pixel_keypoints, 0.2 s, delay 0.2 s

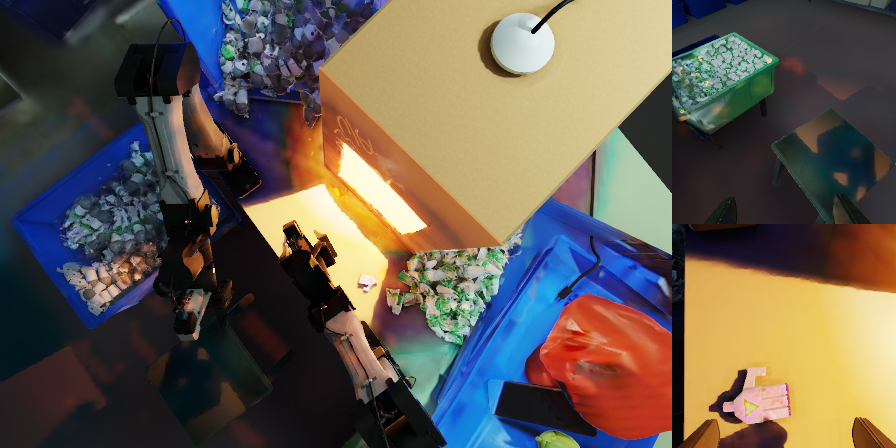R -81 43 929, -30 -55 78, 88 -47 1, 76. L -260 207 788, 3 93 37, -100 4 1, 55. Camera 974, 0 -7 -100

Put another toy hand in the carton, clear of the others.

R478580495443551491479515495 L364574500355651500394650500
